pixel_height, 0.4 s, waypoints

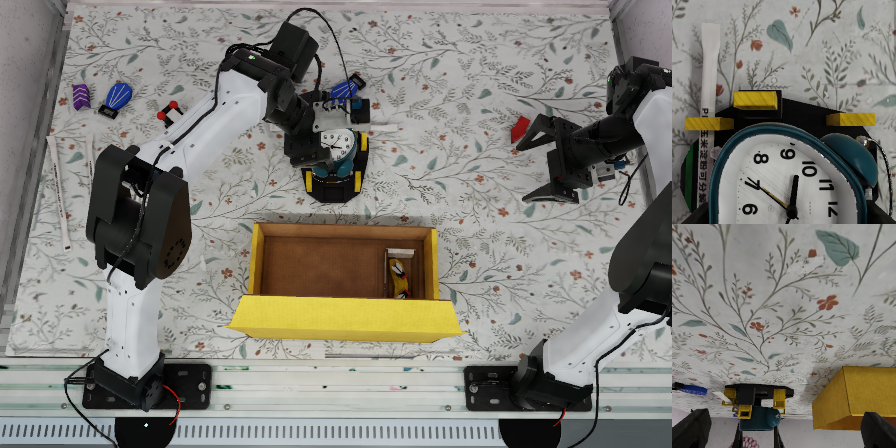R 321 766 344, -52 86 0, -1 0 -100, 91. L -5 788 405, 50 87 1, 0 1 -100, 72. Camera 867, 1 95 31, 100 -1 0

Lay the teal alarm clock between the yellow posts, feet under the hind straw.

R527172102500500500501 L330150053500500501490
